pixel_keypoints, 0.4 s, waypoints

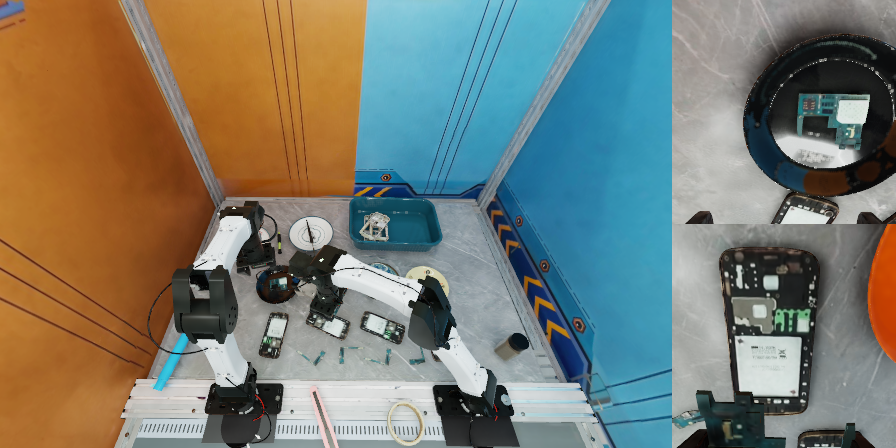R -18 251 812, 2 66 75, 42 -69 59, 58. L -238 145 867, 0 66 75, 97 -17 16, 66. Camera 874, 0 -65 -76

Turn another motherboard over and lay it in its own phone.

R482604545480647545489616537 L416535501440565501410574500
